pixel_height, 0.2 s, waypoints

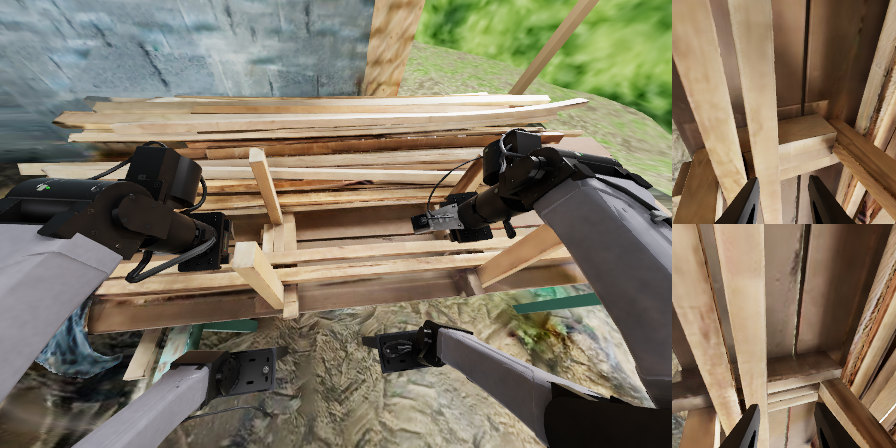R 291 386 230, 6 96 26, -15 -25 96, 43. L -215 391 165, 2 96 27, -9 -26 96, 38. Camera 551, 5 86 51, 100 -5 0

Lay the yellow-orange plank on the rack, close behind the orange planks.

R434220176495503504506 L211249183498509519499
